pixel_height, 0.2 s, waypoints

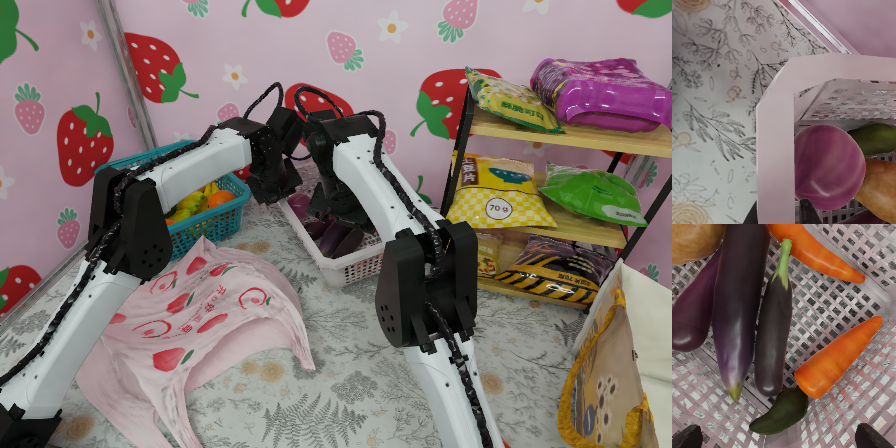R 20 486 597, 10 91 39, 93 6 -37, 83. L -128 521 739, -2 83 55, 87 -26 41, 18. Camera 615, 0 63 78, 100 0 0

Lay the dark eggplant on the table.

R348224119504505497501 L279196095500500499495
